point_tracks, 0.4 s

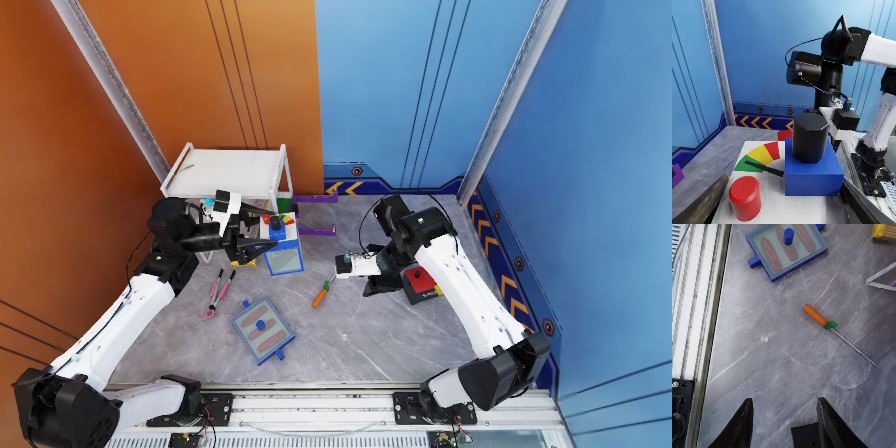R 68 139 695, -44 57 69, -15 -81 57, 45. L -140 10 635, 99 -13 11, 17 76 -63, 76. Camera 879, -1 -64 -76
0: (394.6, 257.9, 0.612)
1: (368.0, 296.3, 0.676)
2: (362.2, 270.7, 0.714)
10: (212.8, 236.3, 0.621)
11: (271.4, 246.9, 0.604)
12: (270.0, 212.4, 0.665)

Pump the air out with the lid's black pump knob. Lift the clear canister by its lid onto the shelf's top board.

0: (394.0, 257.9, 0.614)
1: (367.6, 296.4, 0.678)
2: (361.7, 270.7, 0.716)
10: (191.4, 216.7, 0.596)
11: (253.1, 215.6, 0.599)
12: (251.2, 197.3, 0.633)
